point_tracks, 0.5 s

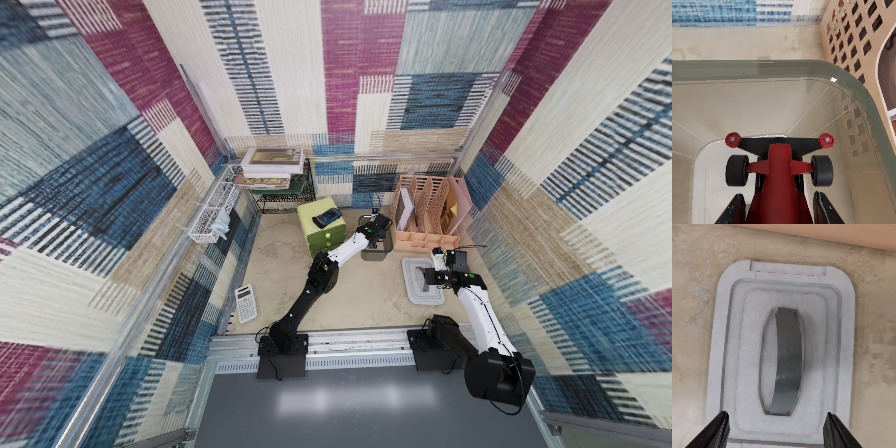R 421 224 841, 2 18 98, 100 -1 -2, 53. L 213 29 1012, 27 -12 96, 96 2 -27, 40. Camera 925, -2 -63 -78
0: (446.7, 277.6, 0.723)
1: (423.4, 275.0, 0.842)
2: (440.1, 274.9, 0.840)
10: (374.5, 233.2, 0.897)
11: (382.1, 229.7, 1.004)
12: (370.5, 229.4, 1.020)

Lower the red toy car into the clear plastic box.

0: (446.7, 277.7, 0.723)
1: (423.5, 275.0, 0.842)
2: (440.0, 274.9, 0.840)
10: (373.6, 237.9, 0.944)
11: (379.9, 235.4, 1.053)
12: (369.7, 234.9, 1.067)
